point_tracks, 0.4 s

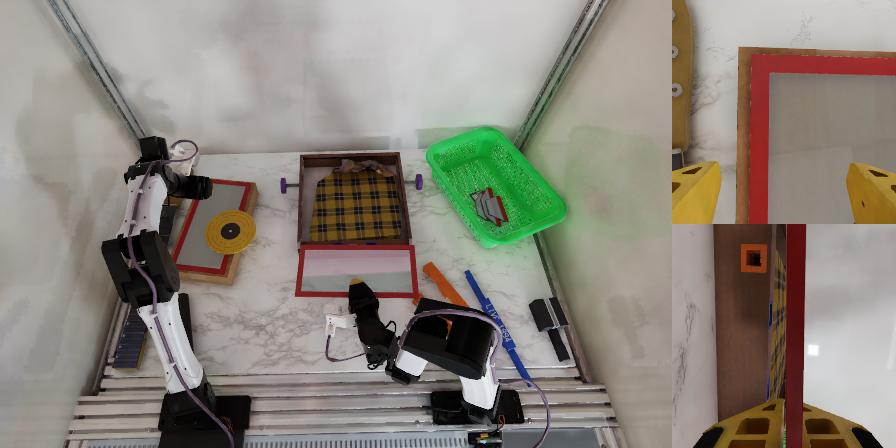R 47 146 961, -26 -75 61, -7 -61 -79, 2. L -390 -99 1084, 13 1 99, 99 8 -13, 60. Camera 986, -1 -52 -85
0: (370.3, 327.8, 0.888)
1: (355.3, 285.4, 0.969)
2: (355.0, 281.1, 0.952)
10: (172.5, 183.6, 0.965)
11: (209.5, 189.3, 1.079)
12: (182.5, 187.3, 1.089)

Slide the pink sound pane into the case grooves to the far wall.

0: (372.5, 322.3, 0.894)
1: (354.2, 281.7, 0.975)
2: (354.3, 277.5, 0.959)
10: (172.5, 183.7, 0.965)
11: (209.7, 189.4, 1.079)
12: (182.5, 187.3, 1.089)
